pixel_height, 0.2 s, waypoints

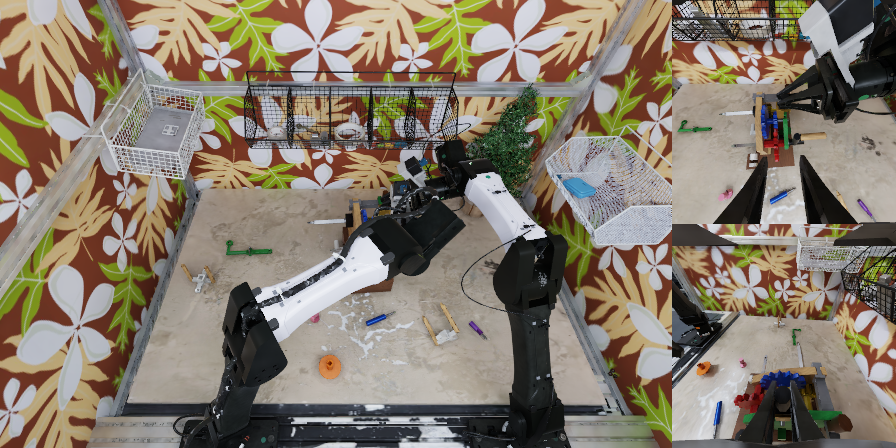R 124 614 587, -96 26 -8, -8 -2 100, 14. L 124 580 478, -2 56 83, 100 2 1, 30. Camera 874, 0 77 64, 100 0 0

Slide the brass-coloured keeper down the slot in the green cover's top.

R386204253500503499486 L393227294500500500500
